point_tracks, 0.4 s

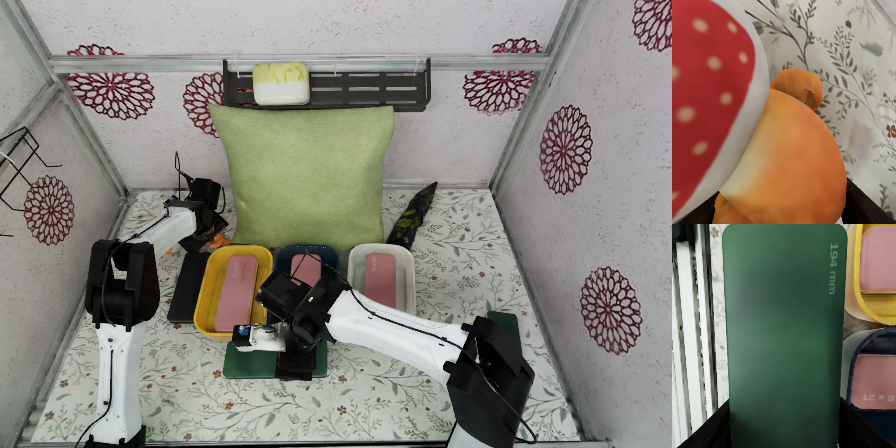R -95 260 754, -33 61 72, -2 -77 64, 70. L -368 33 1076, -29 22 93, 65 -67 36, 71. Camera 878, 0 -64 -77
0: (303.8, 332.5, 0.668)
1: (285.4, 381.7, 0.725)
2: (288.2, 335.9, 0.783)
10: (201.8, 226.6, 0.964)
11: (215.6, 224.7, 1.092)
12: (190.5, 247.2, 1.060)

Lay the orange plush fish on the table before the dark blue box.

0: (305.1, 318.5, 0.685)
1: (285.7, 349.3, 0.766)
2: (295.4, 327.3, 0.795)
10: (202.0, 226.5, 0.963)
11: (209.4, 229.5, 1.084)
12: (196.2, 241.4, 1.066)
